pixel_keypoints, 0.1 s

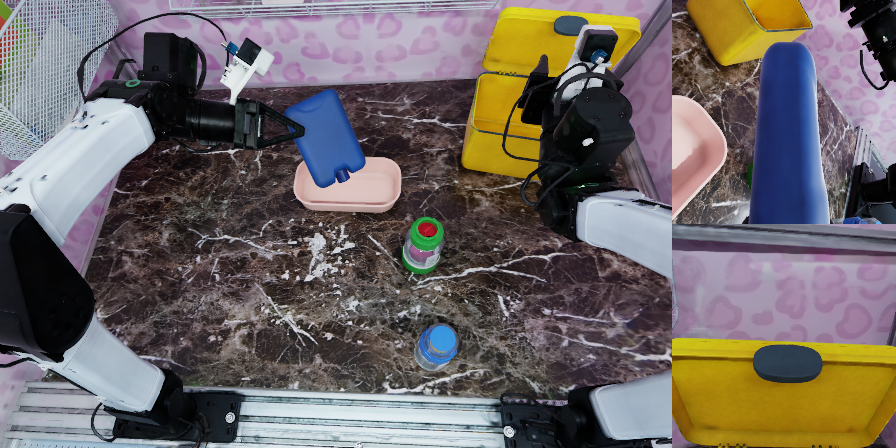R 341 -232 573, 27 -88 39, 95 19 -24, 65. L -63 -140 587, 95 5 29, 28 21 -94, 25. Camera 699, -8 -46 -88

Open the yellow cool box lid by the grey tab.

R727352517703253511761263518 L375347500459361520457362481
